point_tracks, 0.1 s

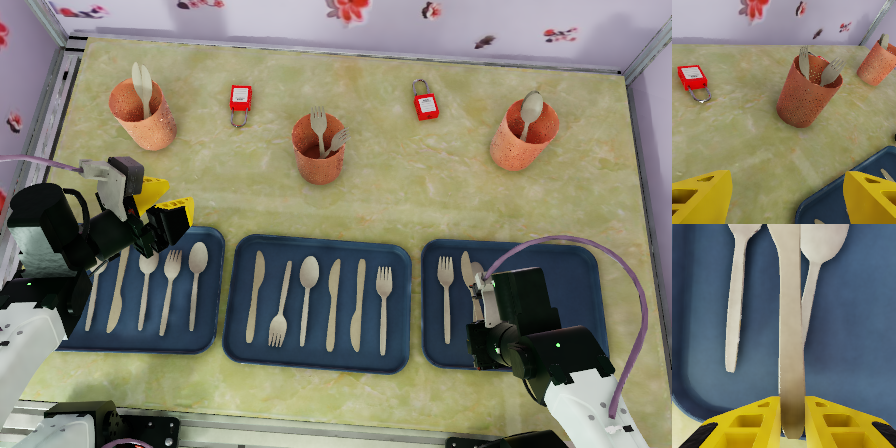R 233 177 809, -5 13 99, 99 -11 6, 12. L -237 -41 761, 66 -51 55, 75 44 -49, 57. Camera 879, 1 -34 -94
0: (516.0, 345.9, 0.690)
1: (476.1, 339.0, 0.808)
2: (496.0, 336.4, 0.810)
10: (99.0, 238.7, 0.695)
11: (190.0, 206.9, 0.742)
12: (158.4, 185.2, 0.780)

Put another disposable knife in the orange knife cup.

0: (514.4, 343.5, 0.689)
1: (476.2, 336.2, 0.807)
2: (488.6, 334.2, 0.809)
10: (99.9, 238.0, 0.695)
11: (191.1, 206.4, 0.741)
12: (159.8, 184.3, 0.780)
